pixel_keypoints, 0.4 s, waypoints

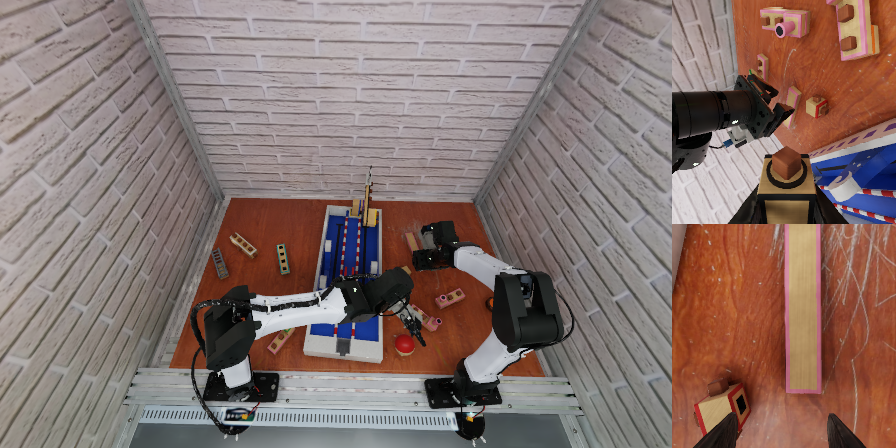R 304 134 959, -12 24 96, 99 -6 14, 56. L 181 171 760, 56 -5 82, -62 64 46, 31. Camera 890, 1 -63 -78

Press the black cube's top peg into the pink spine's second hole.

R601550520578553522595551517 L546607500562594491567587509
